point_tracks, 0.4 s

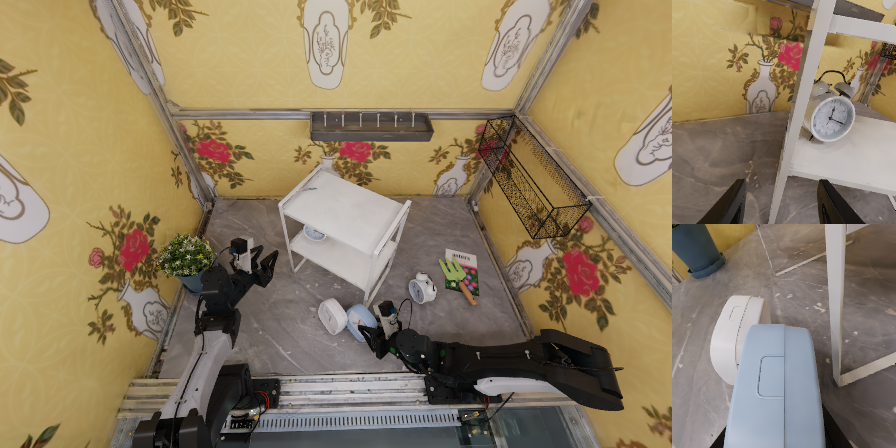R 89 297 813, -68 -20 70, 72 -30 62, 39. L -195 80 789, 44 -62 65, 90 24 -37, 50. Camera 894, 1 -64 -77
0: (401.3, 346.5, 0.729)
1: (359.8, 330.9, 0.795)
2: (373.0, 320.3, 0.831)
10: (239.2, 284.4, 0.711)
11: (277.3, 255.6, 0.776)
12: (257.4, 248.7, 0.802)

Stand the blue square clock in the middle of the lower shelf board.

0: (407.8, 353.1, 0.656)
1: (368.3, 328.6, 0.738)
2: (373.6, 325.1, 0.750)
10: (238.2, 283.6, 0.706)
11: (276.3, 253.9, 0.769)
12: (256.1, 247.0, 0.795)
